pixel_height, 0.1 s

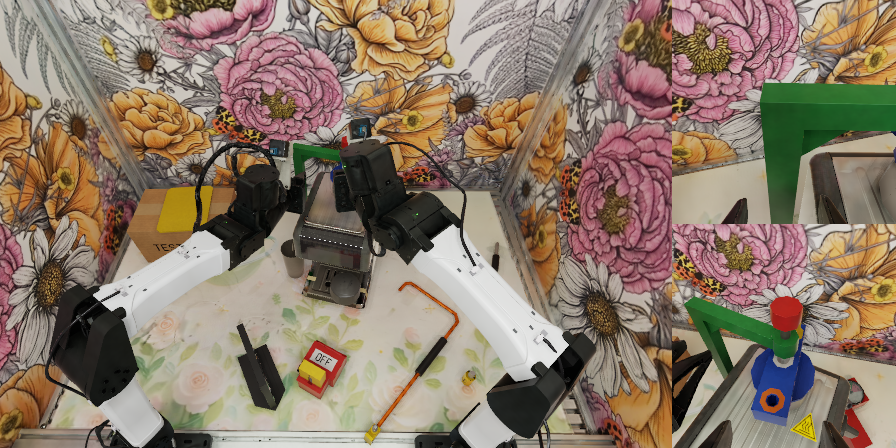R 33 479 513, -15 42 90, 99 0 16, 49. L -96 562 599, 26 25 93, 96 -1 -26, 41. Camera 883, 0 77 64, 100 1 0

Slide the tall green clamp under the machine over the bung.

R355175404500500500500 L296175311499502501501
